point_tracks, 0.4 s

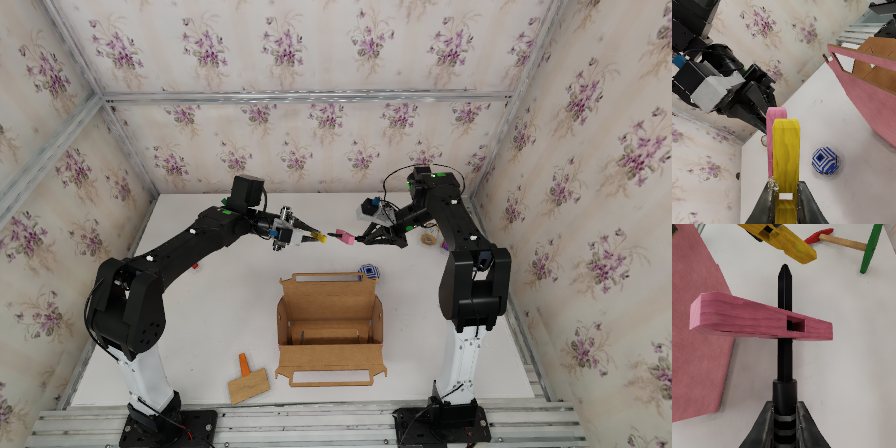R 81 37 853, -77 43 47, -7 -79 61, 16. L -51 27 801, 96 22 16, -23 97 7, 15. Camera 885, 1 -65 -76
0: (409.3, 217.7, 0.797)
1: (368.8, 244.4, 0.842)
2: (366.9, 232.9, 0.864)
10: (264.4, 224.3, 0.782)
11: (313.0, 242.5, 0.803)
12: (316.4, 228.1, 0.800)

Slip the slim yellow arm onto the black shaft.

0: (409.3, 217.7, 0.798)
1: (368.4, 241.8, 0.847)
2: (367.3, 235.4, 0.859)
10: (271.3, 221.1, 0.802)
11: (319.7, 235.9, 0.815)
12: (321.5, 227.8, 0.814)
